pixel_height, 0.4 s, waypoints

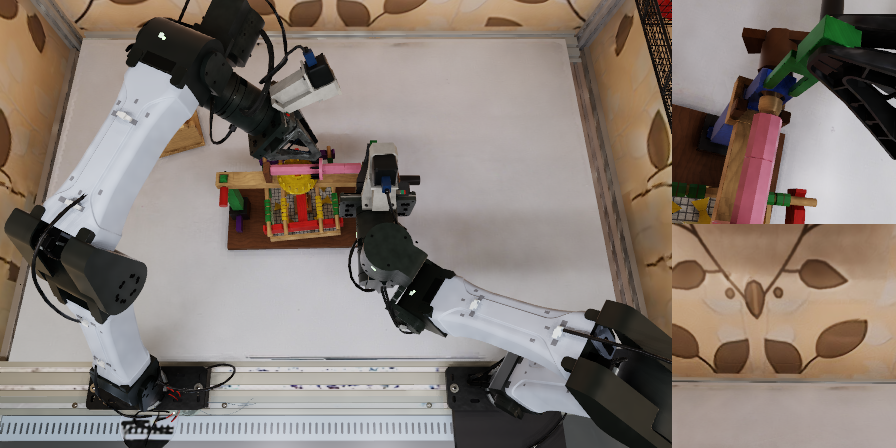R 53 595 316, -2 -1 100, 100 1 2, 9. L -38 592 324, 70 70 -13, 18 -36 -92, 27. Camera 856, 0 94 33, 100 0 0

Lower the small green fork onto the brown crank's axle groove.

R372156248499500499491 L311147264500500500501
